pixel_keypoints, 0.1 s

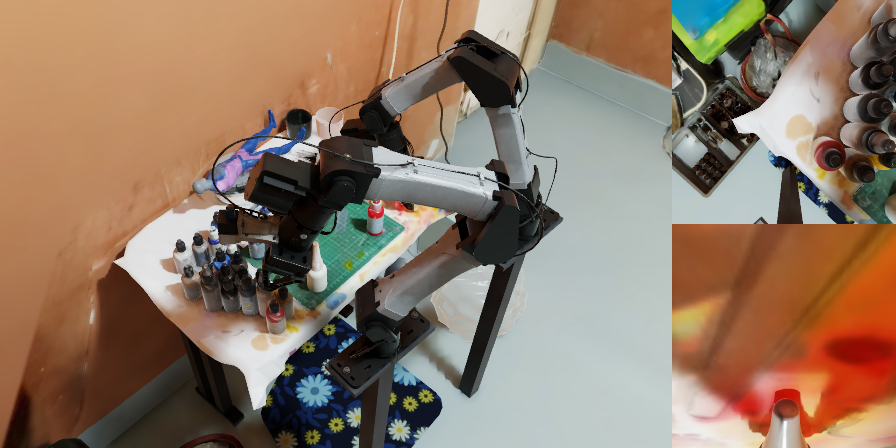R 169 -49 1394, 34 79 52, 56 -61 56, 22. L -104 73 993, -46 61 65, -1 -73 68, 59. Camera 1018, 0 -67 -74

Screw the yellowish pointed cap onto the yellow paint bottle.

R559375477569452483575440478 L467500500437539501433601498
